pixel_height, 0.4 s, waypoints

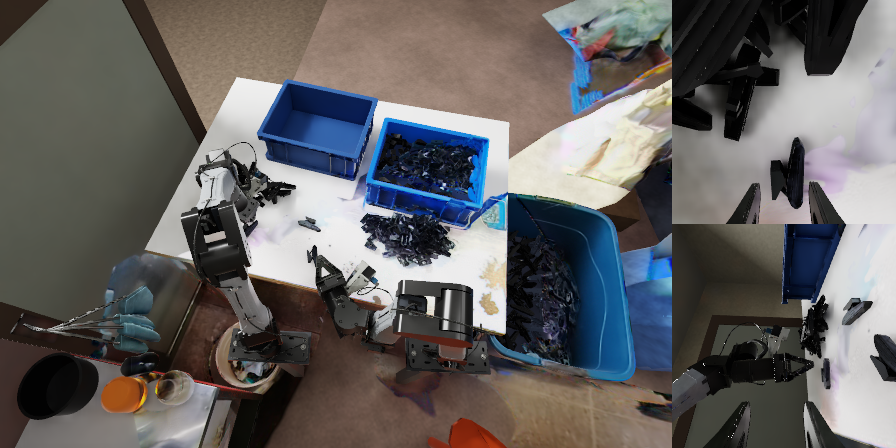R -44 826 324, -38 1 92, 2 100 -1, 38. L -268 905 501, 8 99 10, 86 -2 -51, 35. Camera 959, -1 89 46, 100 1 0

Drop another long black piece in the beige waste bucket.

R321263133500500500501 L254220030500498501501
